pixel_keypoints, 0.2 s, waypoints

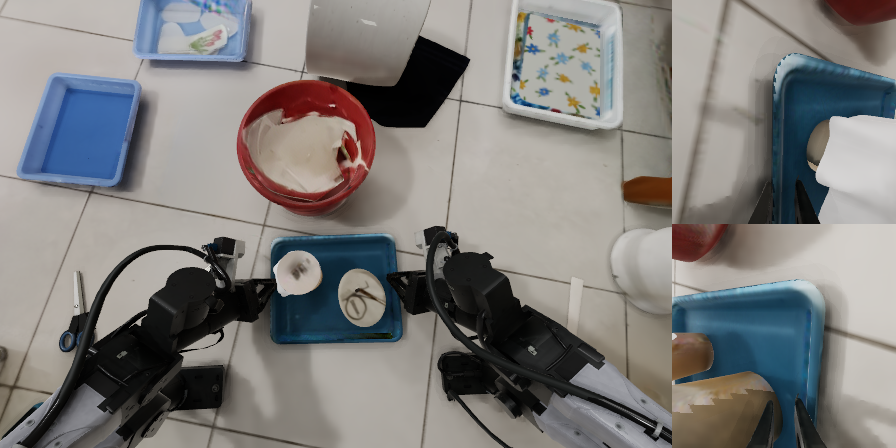R 117 107 507, -55 -14 82, 82 5 56, 13. L -132 120 511, 56 -19 81, 80 -15 -59, 14. Camera 557, 2 -19 -98

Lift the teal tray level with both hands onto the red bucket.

R610621536555589542564587532 L381633516441594518432595511
